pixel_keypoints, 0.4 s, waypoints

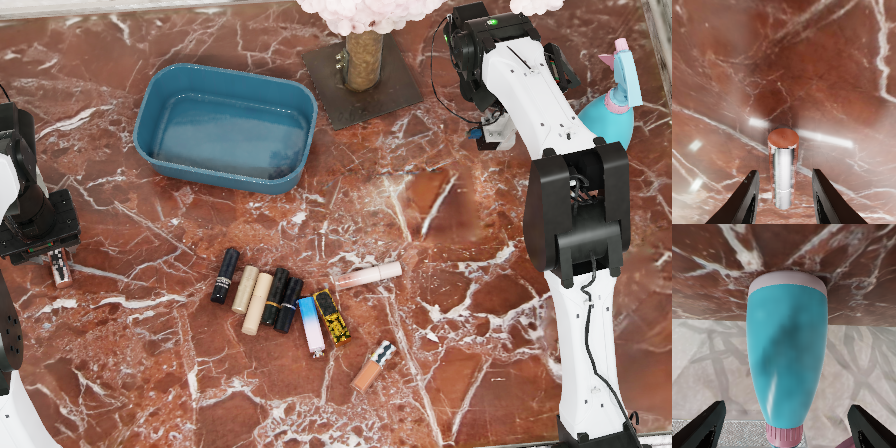R 322 -148 1192, 81 13 58, -14 -90 40, 87. L -377 35 1204, 0 44 90, 94 -32 15, 43. Camera 1149, 0 -40 -92

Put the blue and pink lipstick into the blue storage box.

R680304500752387499732280501 L227484453278533458227557458
